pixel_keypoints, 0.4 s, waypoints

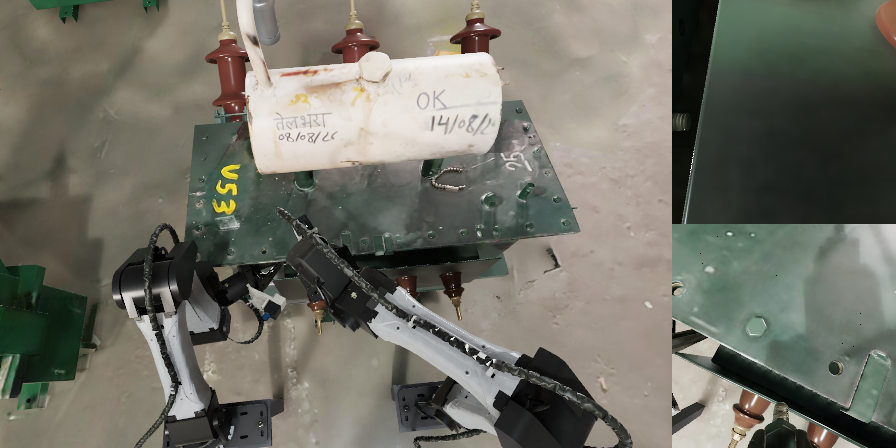R -32 73 757, -25 -18 95, 85 -50 13, 15. L -139 94 915, 79 -45 41, -6 62 78, 7. Camera 803, -1 -38 -92

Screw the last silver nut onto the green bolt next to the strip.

R512538507487541504494531505 L397597500443562496442555503
